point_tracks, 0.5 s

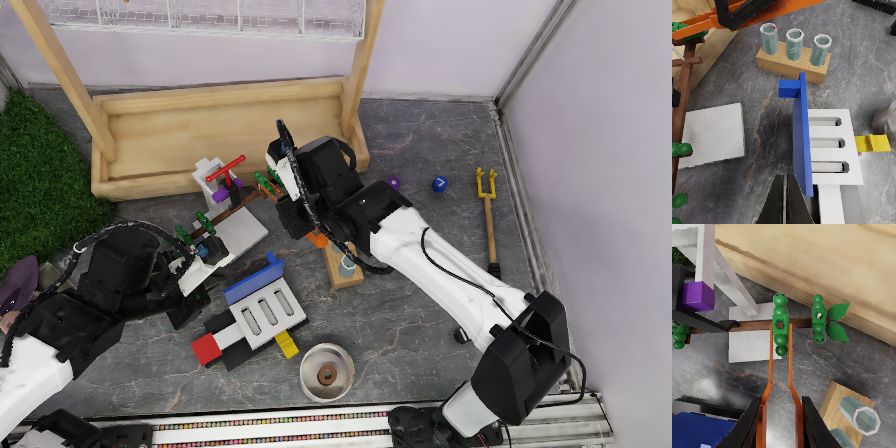R -81 -33 773, -52 -7 85, 75 -51 42, 29. L -193 90 723, 55 -7 83, 54 79 -28, 0. Camera 865, 11 -43 -90
0: (323.6, 207.6, 0.671)
1: (277.7, 212.1, 0.763)
2: (300.0, 198.3, 0.783)
10: (150.6, 294.9, 0.623)
11: (219.8, 284.8, 0.720)
12: (214.1, 274.5, 0.726)

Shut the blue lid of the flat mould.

0: (317.4, 203.5, 0.675)
1: (273.1, 207.7, 0.767)
2: (294.2, 194.8, 0.787)
10: (168.6, 319.9, 0.635)
11: (233.3, 307.6, 0.733)
12: (227.4, 297.5, 0.739)
